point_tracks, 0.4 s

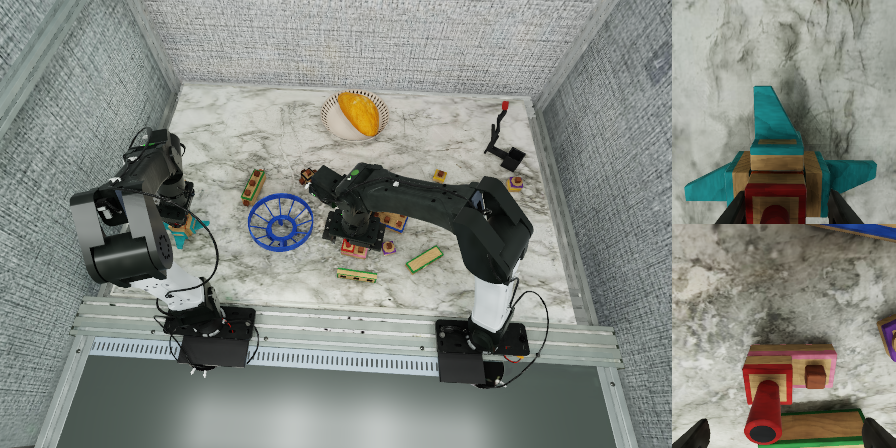R 41 44 876, 0 46 89, 97 22 -11, 85. L -389 -19 908, -26 44 86, 7 -88 47, 45. Camera 865, 0 -46 -89
0: (355.6, 218.6, 0.769)
1: (331.6, 237.7, 0.881)
2: (374.9, 247.5, 0.870)
10: (172.1, 191.0, 0.805)
11: (181.5, 204.7, 0.923)
12: (174.4, 227.8, 0.893)

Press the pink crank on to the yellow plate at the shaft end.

0: (356.8, 221.1, 0.790)
1: (333.2, 239.4, 0.903)
2: (375.7, 249.1, 0.891)
10: (172.2, 191.0, 0.805)
11: (181.5, 204.7, 0.924)
12: (174.4, 227.9, 0.893)
